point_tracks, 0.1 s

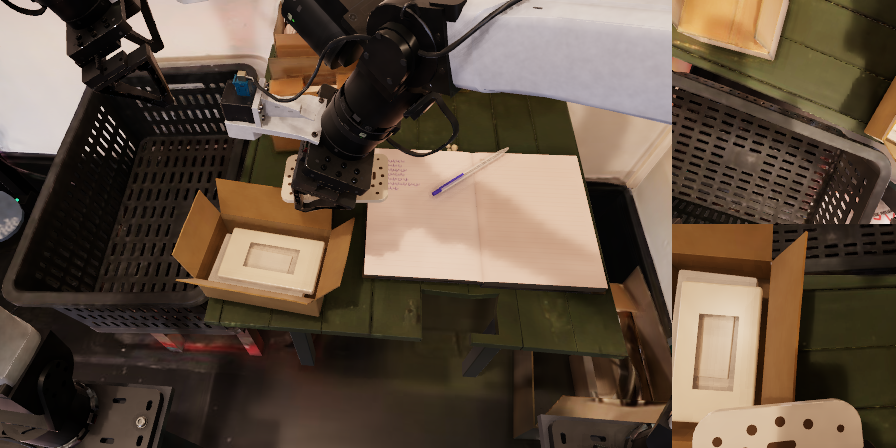R -29 -51 519, -43 38 82, 13 -87 47, 66. L -199 -172 525, 37 39 84, 29 81 -51, 94. Camera 550, -4 -52 -85
0: (360.6, 115.5, 0.421)
1: (302.8, 211.1, 0.499)
2: (315.3, 146.8, 0.540)
10: (64.1, -20.7, 0.424)
11: (162.2, 103.6, 0.496)
12: (152.0, 37.4, 0.554)

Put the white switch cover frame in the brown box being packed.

0: (327.6, 127.5, 0.407)
1: (269.7, 211.7, 0.492)
2: (288.8, 148.8, 0.525)
10: (64.7, -20.1, 0.428)
11: (160.3, 104.3, 0.500)
12: (148.4, 39.5, 0.559)
